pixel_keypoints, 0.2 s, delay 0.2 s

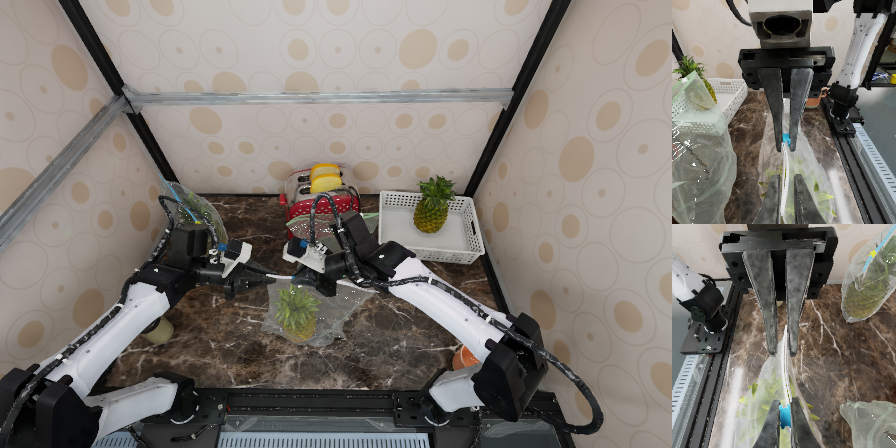R -89 125 685, -84 33 42, 3 -76 65, 8. L -149 120 680, 98 13 16, 0 78 -63, 10. Camera 878, -1 -64 -77

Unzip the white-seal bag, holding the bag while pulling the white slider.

R543570515497596518497585510 L380572499434586503434574494
